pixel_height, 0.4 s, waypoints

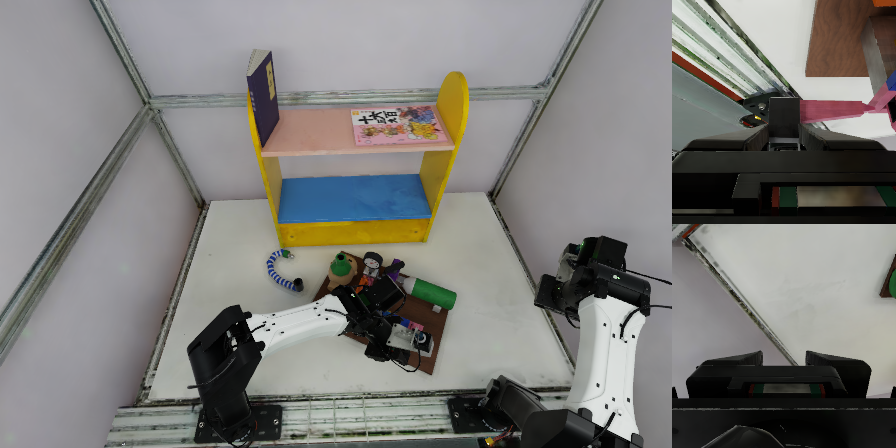R 481 657 319, 25 91 34, -88 6 47, 42. L 147 754 230, 61 74 -29, 44 0 90, 21. Camera 877, -1 76 65, 100 2 0

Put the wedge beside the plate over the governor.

R549300221501498502501 L405353123500499501489
